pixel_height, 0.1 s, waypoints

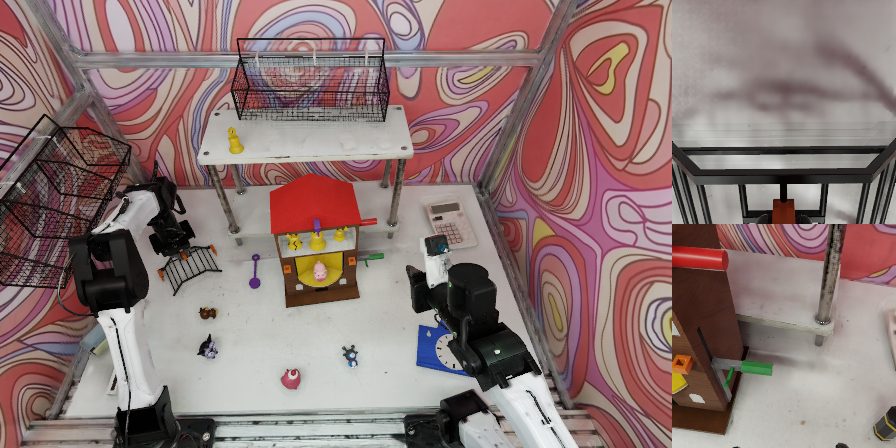R 168 620 384, -25 42 87, 96 -1 28, 35. L -432 817 554, -1 100 -1, 83 1 56, 9. Camera 873, 0 78 63, 100 1 0

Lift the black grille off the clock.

R419268254499501501501 L184255056499501500523
